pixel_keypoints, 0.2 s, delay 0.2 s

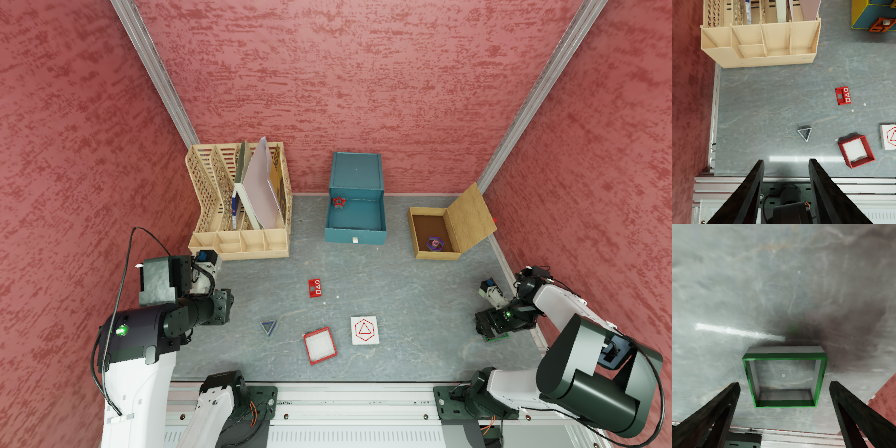R 471 308 748, -1 63 78, 98 -14 13, 91. L -268 177 579, -1 14 99, 100 0 1, 48. Camera 799, 1 -63 -78

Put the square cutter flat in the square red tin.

R679632505638658505675646505 L356630500400615500370615500
